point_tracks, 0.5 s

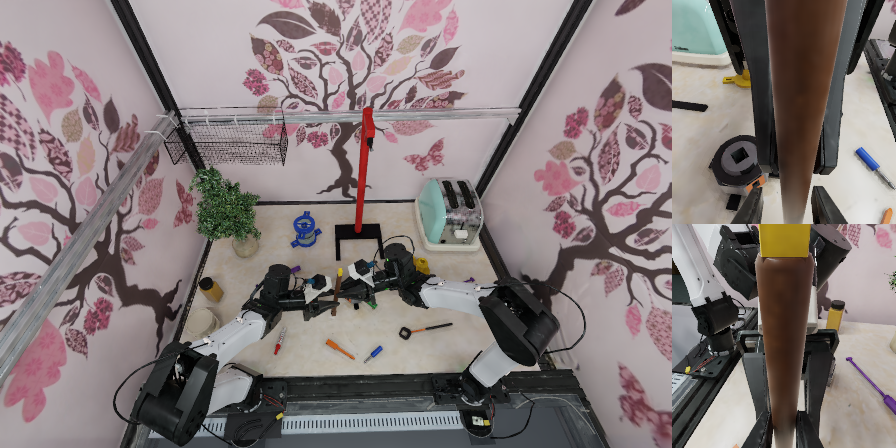R 13 188 761, -97 25 2, -18 -74 65, 14. L -8 218 795, 92 6 38, 21 76 -61, 30. Camera 894, -1 -65 -76
0: (382.0, 280.5, 0.758)
1: (341.6, 296.7, 0.750)
2: (339.3, 285.8, 0.772)
10: (293.0, 300.5, 0.749)
11: (335.0, 306.5, 0.779)
12: (331.6, 290.7, 0.810)

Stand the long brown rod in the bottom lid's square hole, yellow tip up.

0: (381.9, 280.5, 0.758)
1: (341.1, 294.4, 0.754)
2: (339.7, 288.0, 0.767)
10: (293.2, 302.6, 0.752)
11: (333.9, 303.6, 0.793)
12: (332.5, 297.3, 0.805)
